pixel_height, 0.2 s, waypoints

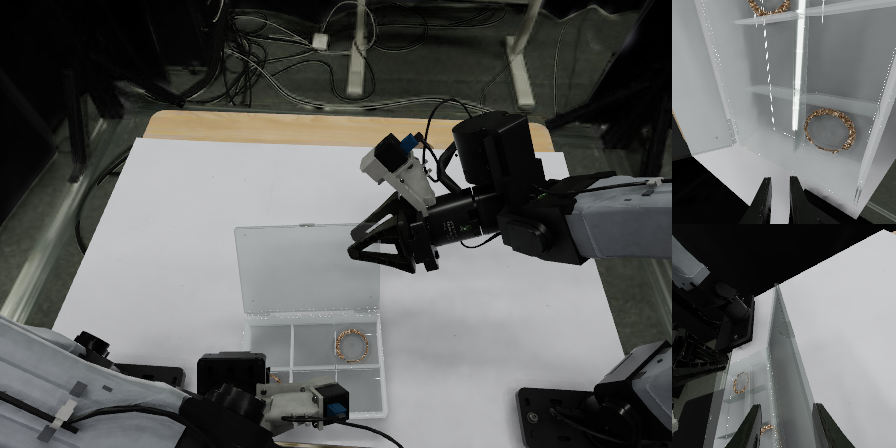R 21 447 257, -92 39 -5, 14 45 88, 37. L -114 504 112, -5 83 55, -2 55 -83, 15. Camera 579, -2 84 54, 100 2 0

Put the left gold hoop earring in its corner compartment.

R359243133501499500499 L176285141436473466493
